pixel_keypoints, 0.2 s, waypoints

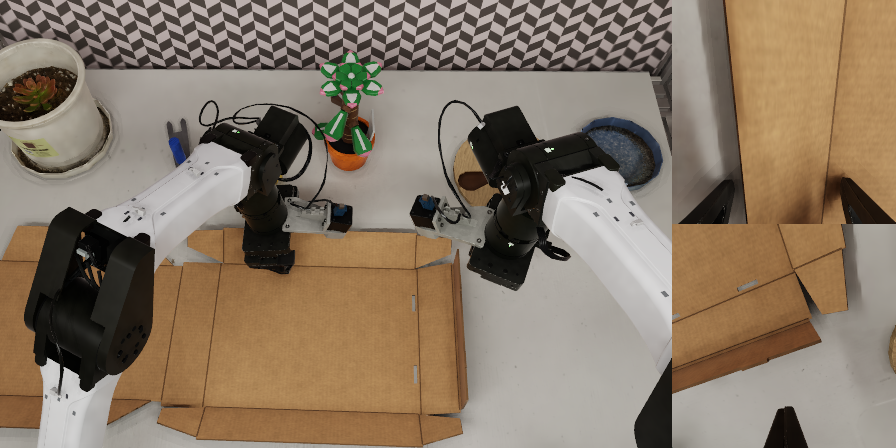R 196 53 795, -4 43 90, 39 -82 41, 0. L -78 32 924, 17 47 87, -3 88 -47, 72. Camera 851, 0 -46 -89

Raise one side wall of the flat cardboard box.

R691474503652545501655526502 L427481513447578514451500510
